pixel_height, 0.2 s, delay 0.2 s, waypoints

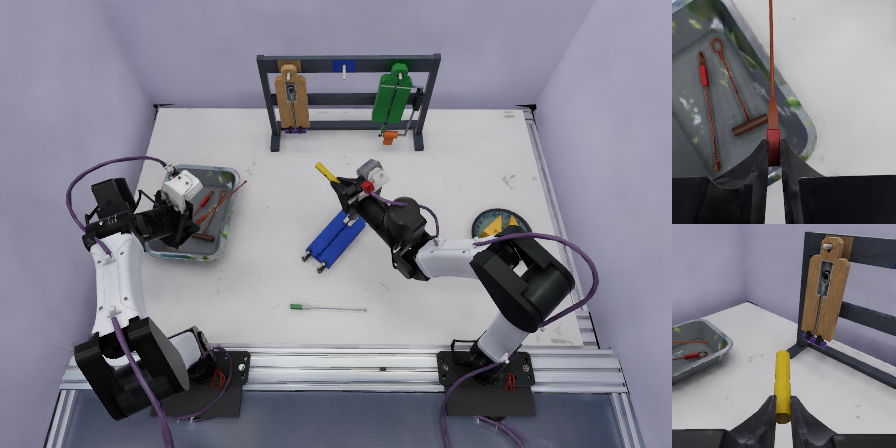R -3 775 501, -65 -9 75, 76 -3 65, 13. L -314 818 423, 44 65 61, 80 2 -60, 10. Camera 966, -1 89 46, 100 1 0

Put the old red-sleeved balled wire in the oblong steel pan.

R338183188499500500487 L167221130497498498490
